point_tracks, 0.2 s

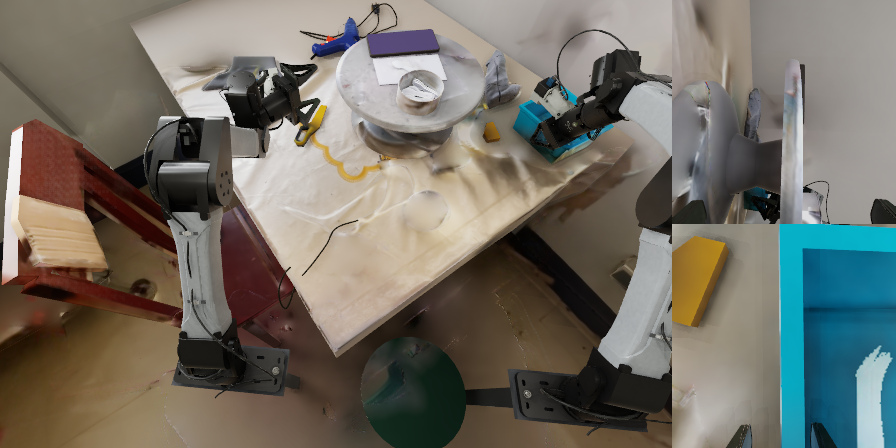R 499 -212 789, -11 4 99, 88 -47 11, 33. L -52 -327 765, 77 -57 29, -4 -50 -87, 89. Camera 658, -4 -47 -88
0: (583.4, 119.4, 0.670)
1: (532.0, 141.9, 0.786)
2: (549.4, 132.4, 0.792)
10: (272.0, 109.1, 0.729)
11: (311.5, 64.1, 0.717)
12: (316.0, 104.4, 0.812)

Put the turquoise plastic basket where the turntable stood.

0: (584.4, 117.1, 0.667)
1: (538.2, 136.6, 0.785)
2: (544.8, 133.0, 0.787)
10: (272.0, 109.2, 0.730)
11: (311.5, 64.2, 0.717)
12: (316.0, 104.6, 0.812)
